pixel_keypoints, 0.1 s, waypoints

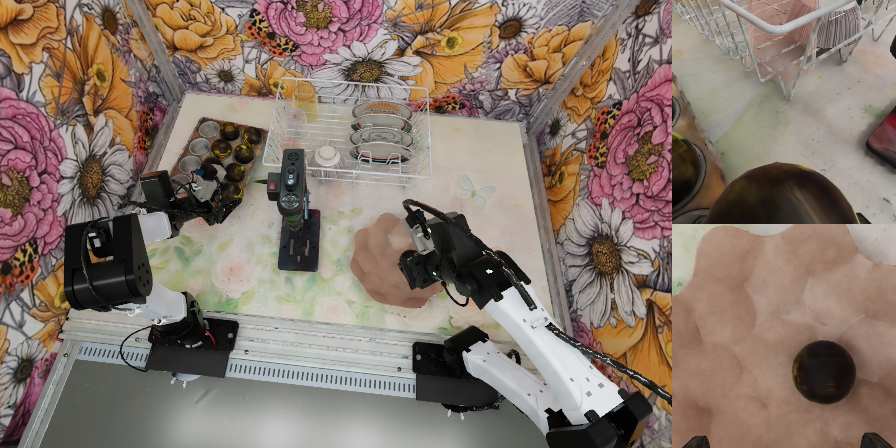R 175 79 802, -26 0 96, 88 -40 24, 69. L -271 -77 938, 67 -34 66, 68 64 -36, 57. Camera 895, 2 -46 -89

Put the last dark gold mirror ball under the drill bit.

R610567506564574506599548507 L352476499403466501388442497
